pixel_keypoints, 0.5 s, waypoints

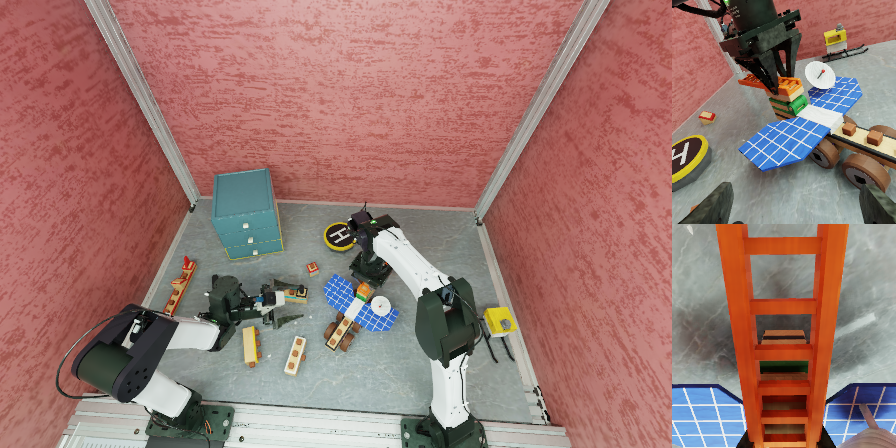R 90 174 868, -3 66 75, 83 44 -35, 31. L -106 209 813, 96 -7 25, 16 91 -37, 77. Camera 896, 1 -64 -77

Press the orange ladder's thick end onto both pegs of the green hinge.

R535562525529596512535600523 L415625500463645498459587502
